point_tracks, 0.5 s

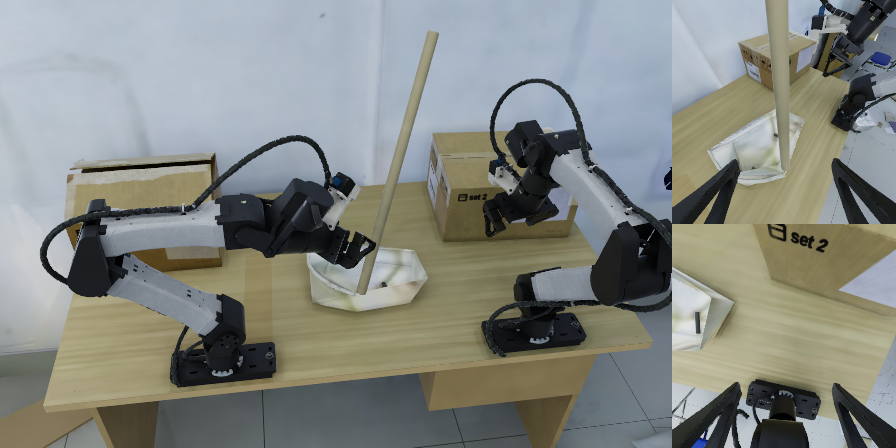R 354 5 1231, -10 55 83, 93 -23 27, 93. L 29 20 1113, 65 0 76, 69 41 -59, 92. Camera 974, 0 -77 -64
0: (531.6, 191.1, 1.132)
1: (485.8, 232.9, 1.216)
2: (533.3, 219.9, 1.246)
10: (307.1, 236.2, 1.022)
11: (374.0, 248.5, 1.080)
12: (330.7, 222.5, 1.146)

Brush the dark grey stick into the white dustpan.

done
